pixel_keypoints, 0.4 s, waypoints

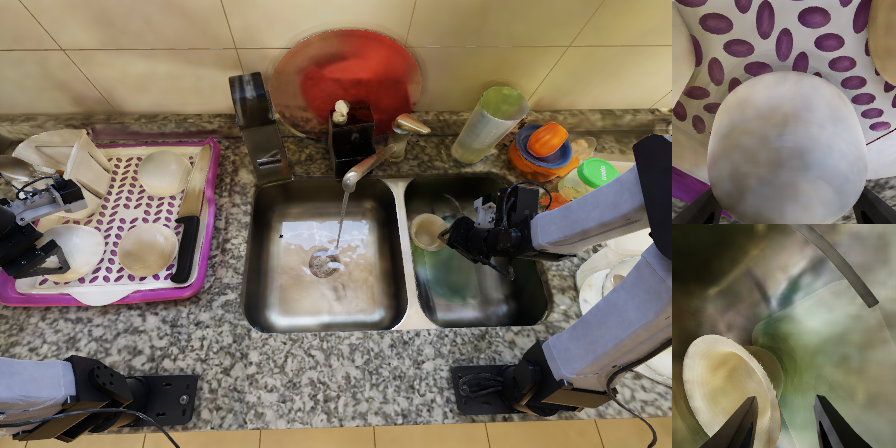R 273 38 708, -28 2 96, 82 52 23, 42. L -506 50 517, -2 49 87, 80 53 -28, 89. Camera 710, 1 -42 -91

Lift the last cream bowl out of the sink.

R651525500602511500621530501 L150493512231566516204522506
